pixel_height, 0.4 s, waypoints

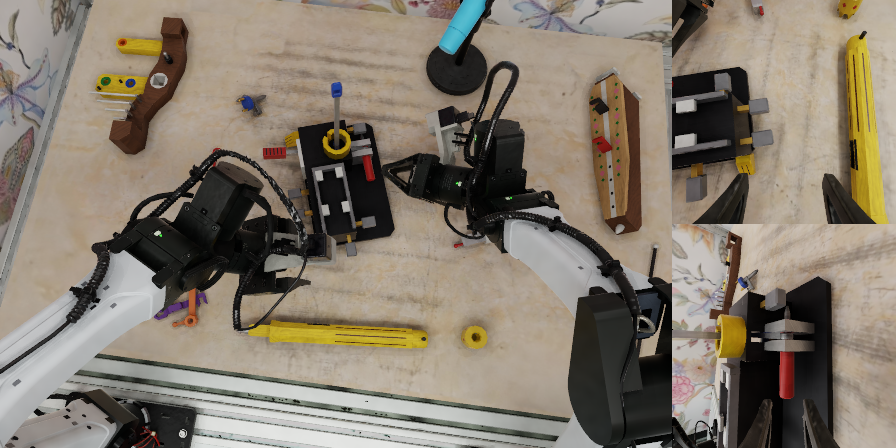R 87 706 271, -78 49 37, 57 82 11, 22. L -53 663 114, 64 77 0, 0 0 -100, 52. Camera 764, -1 97 25, 100 1 0

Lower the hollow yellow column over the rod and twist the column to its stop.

R392172059500500500499 L321326069503505489499
